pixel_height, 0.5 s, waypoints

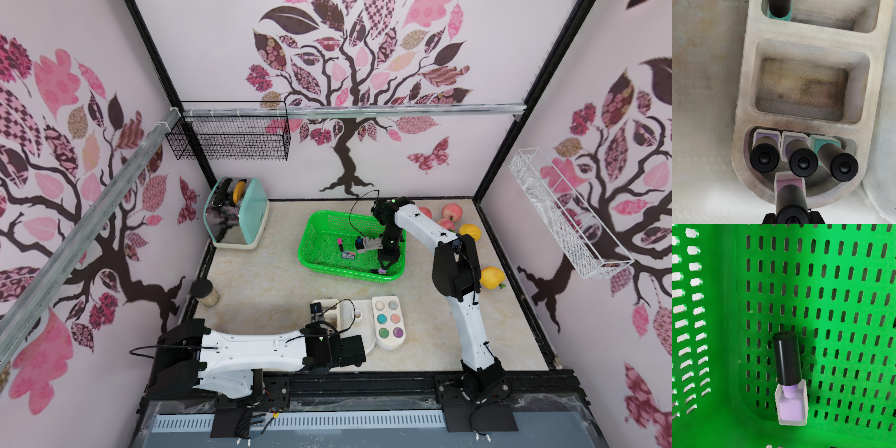R 162 822 515, -8 98 -17, 10 18 98, 40. L -46 802 239, -3 89 46, 98 -6 17, 15. Camera 887, -1 76 64, 100 1 0

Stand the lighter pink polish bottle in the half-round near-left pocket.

R383268026500488500501 L323341085503500501485
